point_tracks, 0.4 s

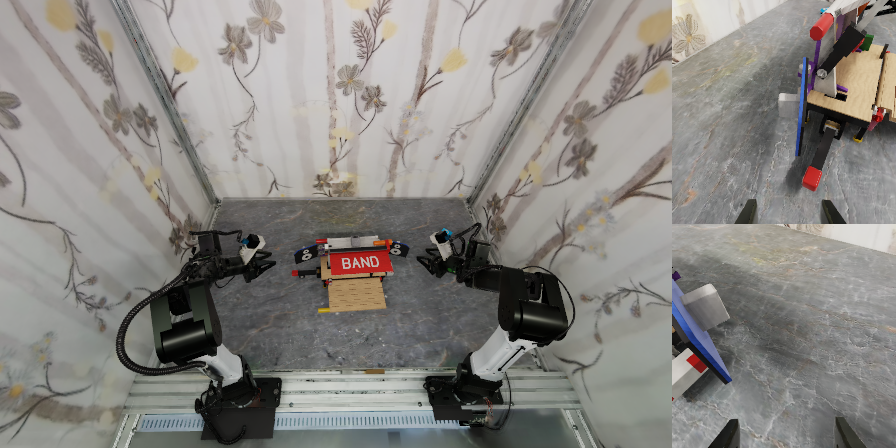R 314 111 971, -62 -20 76, 74 -45 49, 52. L -215 114 888, 79 -9 60, 50 67 -55, 35. Camera 893, 1 -64 -77
0: (457.1, 265.7, 0.880)
1: (418.7, 260.4, 0.953)
2: (430.4, 250.1, 0.989)
10: (232.0, 266.1, 0.815)
11: (273.0, 265.7, 0.872)
12: (266.8, 253.0, 0.903)

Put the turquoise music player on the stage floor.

0: (451.6, 255.3, 0.889)
1: (425.9, 240.6, 0.999)
2: (446.6, 240.5, 1.005)
10: (232.2, 267.2, 0.806)
11: (273.9, 267.5, 0.859)
12: (268.2, 254.2, 0.891)
